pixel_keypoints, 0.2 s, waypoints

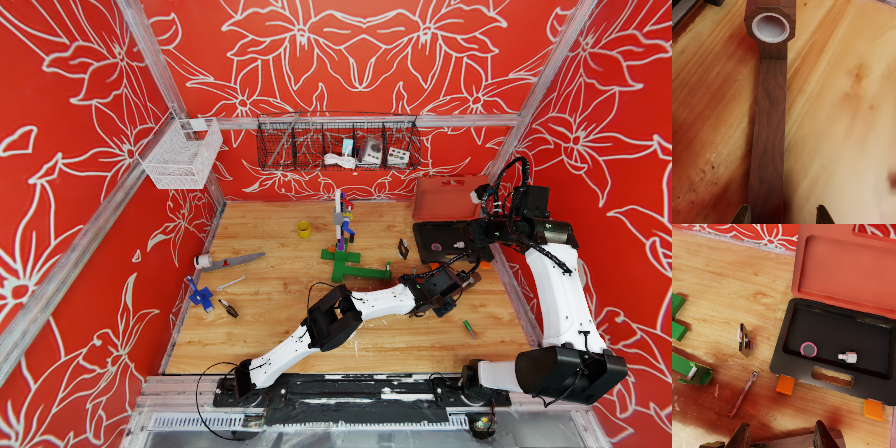R 376 11 762, -20 -4 98, 96 -21 19, 34. L 358 243 892, 61 22 76, 46 68 -57, 37. Camera 881, -1 -65 -76

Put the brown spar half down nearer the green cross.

R667510500623509499642503501 L595603525615617517601592523
